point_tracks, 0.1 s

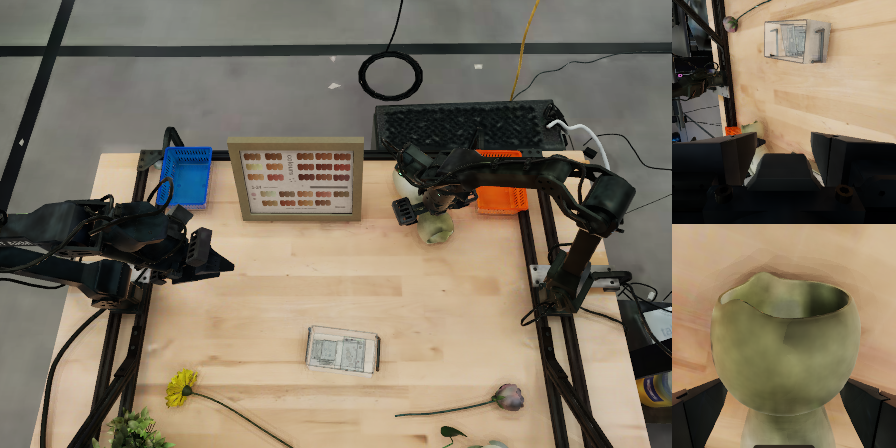R 212 -28 1111, -1 27 96, -94 32 -10, 79. L -199 79 834, 76 30 57, -65 28 71, 45. Camera 1047, -1 -40 -91
0: (440.2, 194.7, 0.995)
1: (448.4, 204.9, 1.116)
2: (408.6, 218.4, 1.106)
10: (151.7, 251.4, 0.765)
11: (211.3, 274.1, 0.857)
12: (229.4, 266.0, 0.811)

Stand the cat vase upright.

0: (440.6, 194.9, 0.997)
1: (448.8, 205.3, 1.118)
2: (409.0, 218.8, 1.107)
10: (151.9, 251.4, 0.765)
11: (211.3, 274.0, 0.858)
12: (229.5, 265.8, 0.811)
